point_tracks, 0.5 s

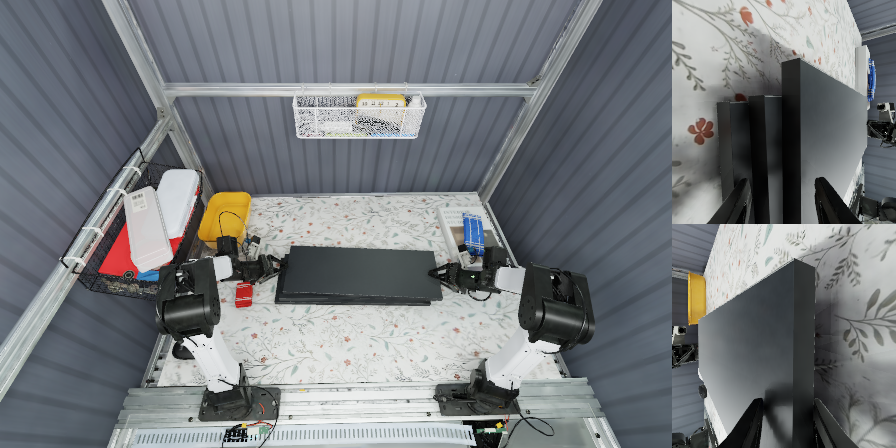R 321 168 946, -72 0 70, 60 52 61, 33. L -183 148 956, 74 6 67, 61 -48 -63, 47. Camera 887, 1 -63 -78
0: (473.2, 280.4, 0.862)
1: (431.5, 272.1, 0.930)
2: (437.8, 278.8, 0.962)
10: (246.0, 270.7, 0.875)
11: (285.6, 265.0, 0.935)
12: (275.6, 272.7, 0.977)

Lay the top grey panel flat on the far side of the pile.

0: (477.1, 274.5, 0.833)
1: (434.3, 267.1, 0.904)
2: (440.3, 273.5, 0.932)
10: (246.4, 270.5, 0.872)
11: (286.6, 264.3, 0.930)
12: (275.6, 272.9, 0.976)
